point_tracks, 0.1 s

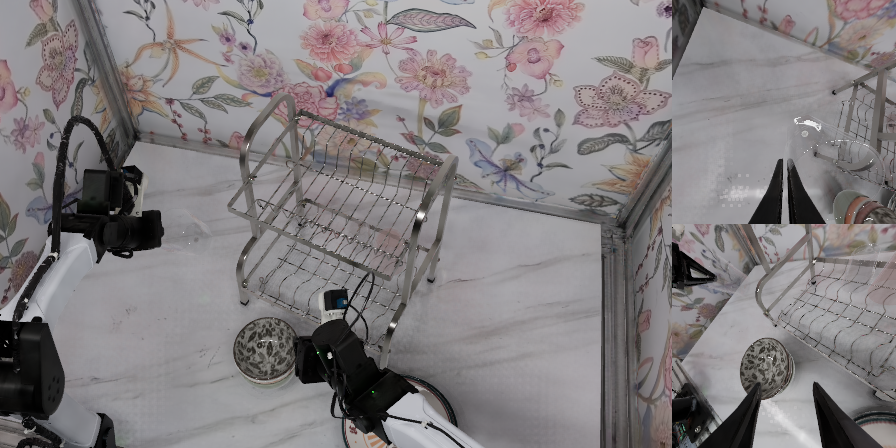R -39 197 1137, -40 -22 89, 91 1 41, 52. L -332 14 1262, 29 1 96, 95 -10 -28, 5. Camera 1204, 0 -59 -80
0: (341.9, 370.7, 1.031)
1: (292.4, 342.8, 1.122)
2: (332.3, 340.2, 1.152)
10: (119.4, 231.6, 1.147)
11: (163.6, 231.1, 1.258)
12: (151.7, 232.4, 1.265)

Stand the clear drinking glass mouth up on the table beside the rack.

0: (349.5, 367.9, 1.050)
1: (309.5, 348.9, 1.154)
2: (343.6, 339.9, 1.171)
10: (131.5, 216.1, 1.169)
11: (167.5, 224.9, 1.283)
12: (157.6, 226.6, 1.287)
